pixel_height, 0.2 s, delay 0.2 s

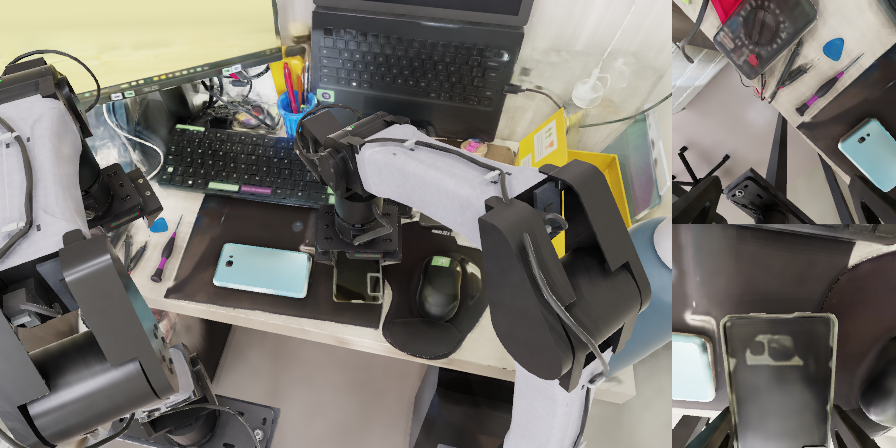R 31 646 375, 3 100 8, 100 -3 -3, 67. L -288 560 355, -9 99 9, 82 3 58, 91. Camera 715, 0 83 55, 100 0 0

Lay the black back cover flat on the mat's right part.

R346265031509521503488 L103220163508504503501
